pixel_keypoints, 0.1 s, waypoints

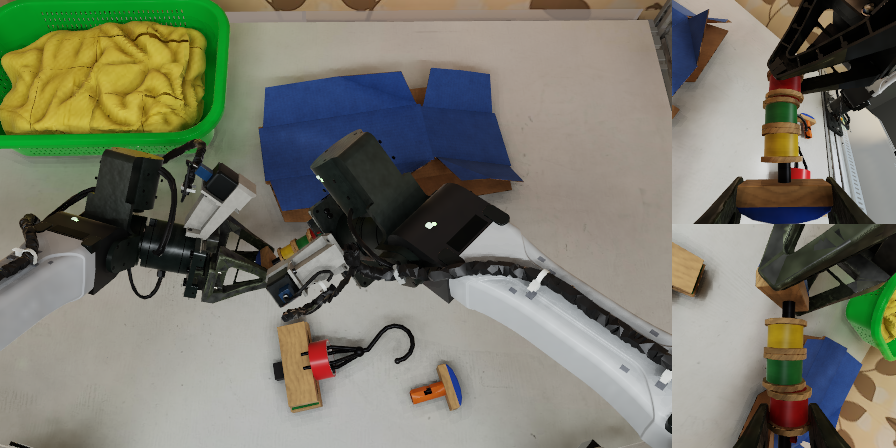R -8 9 724, -39 1 92, -54 -81 -22, 29. L -86 49 741, 94 20 26, 13 49 -86, 57. Camera 834, -1 -40 -92

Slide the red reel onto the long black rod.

R533514509492526503483505512 L329531500429572526429547478
